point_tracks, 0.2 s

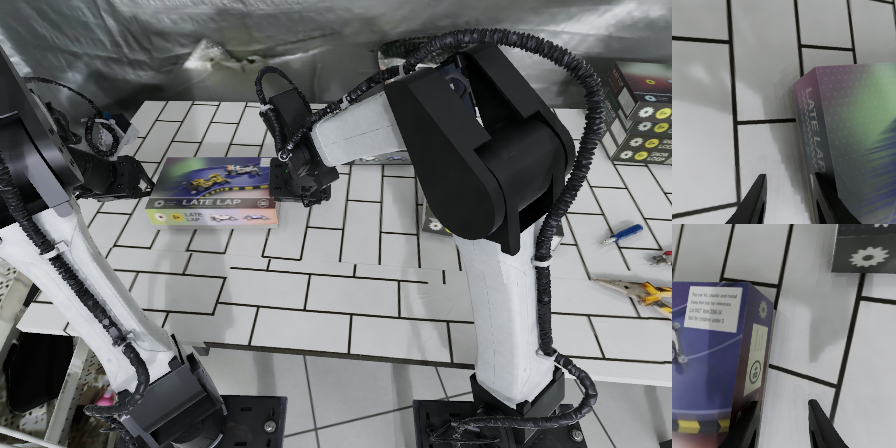R -81 -59 716, -26 18 95, 96 5 26, 34. L -356 -63 713, 30 16 94, 95 -5 -30, 33. Camera 549, -2 -63 -77
0: (304.7, 173.2, 0.602)
1: (278.3, 191.5, 0.709)
2: (307.1, 193.5, 0.723)
10: (85.6, 171.0, 0.600)
11: (156.2, 188.8, 0.705)
12: (133.2, 191.1, 0.721)

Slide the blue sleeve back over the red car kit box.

0: (295.2, 169.9, 0.600)
1: (260.8, 186.3, 0.697)
2: (289.6, 189.2, 0.719)
10: (104.0, 177.8, 0.614)
11: (174.3, 196.0, 0.711)
12: (152.9, 199.6, 0.732)
